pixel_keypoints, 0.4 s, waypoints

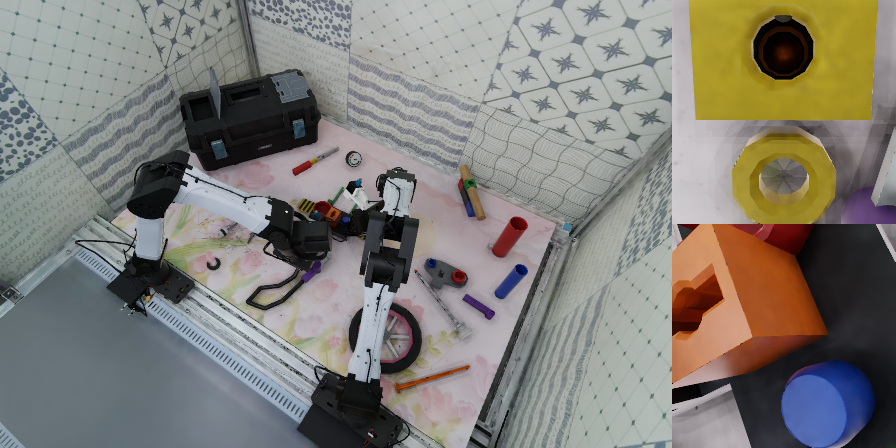R 36 22 1097, -65 40 65, 67 -10 73, 0. L -87 96 1050, 13 34 93, 87 41 -27, 14. Camera 964, 0 -55 -84

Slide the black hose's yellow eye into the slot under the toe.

R544494518514523518518522517 L460529506473551507467545503
